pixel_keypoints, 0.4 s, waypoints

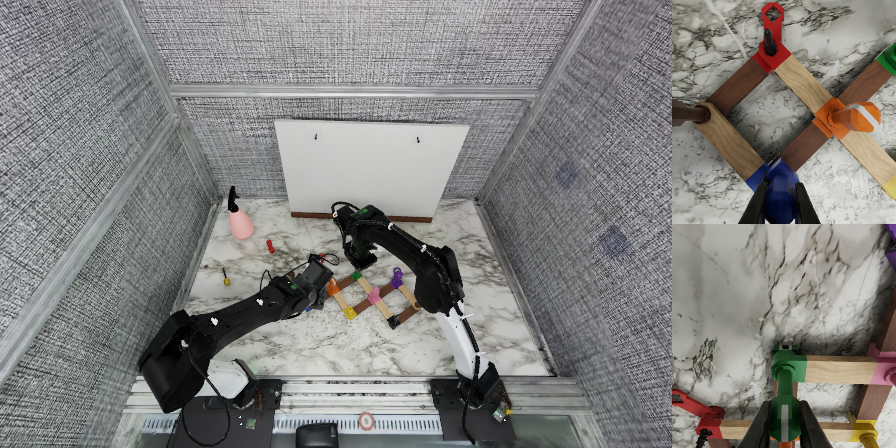R 73 143 931, -1 64 77, 56 64 -52, 19. L -75 214 860, 8 18 98, 98 16 -11, 19. Camera 886, 0 -64 -77

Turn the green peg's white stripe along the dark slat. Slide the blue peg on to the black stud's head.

R524533500519559496524568504 L469608508480607507472604505
